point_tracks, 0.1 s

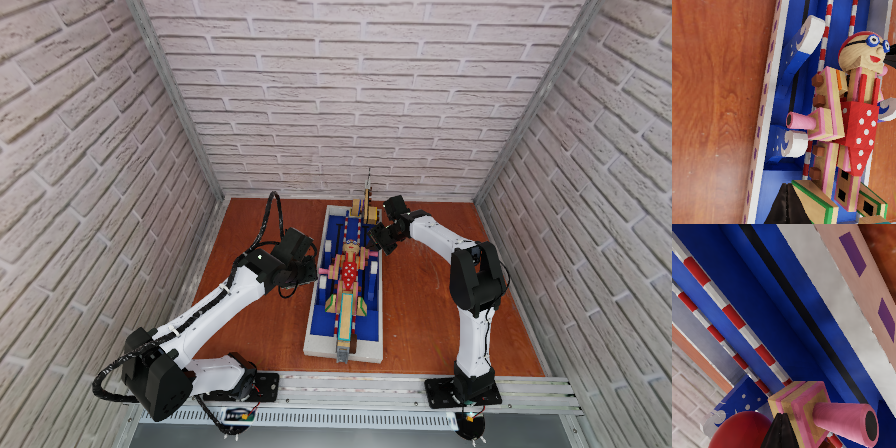R 114 80 963, -55 38 75, 57 82 0, 0. L -80 144 787, 27 21 94, 94 -26 -21, 0. Camera 890, 1 -63 -78
0: (391.6, 234.5, 0.873)
1: (366.5, 244.1, 0.963)
2: (369.7, 248.7, 0.963)
10: (291.0, 271.4, 0.674)
11: (311.7, 272.6, 0.785)
12: (305.4, 274.1, 0.789)

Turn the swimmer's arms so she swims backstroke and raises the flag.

0: (390.1, 238.0, 0.887)
1: (365.9, 250.8, 0.971)
2: (369.4, 255.2, 0.970)
10: (290.9, 271.5, 0.674)
11: (311.7, 272.6, 0.785)
12: (305.3, 274.1, 0.789)
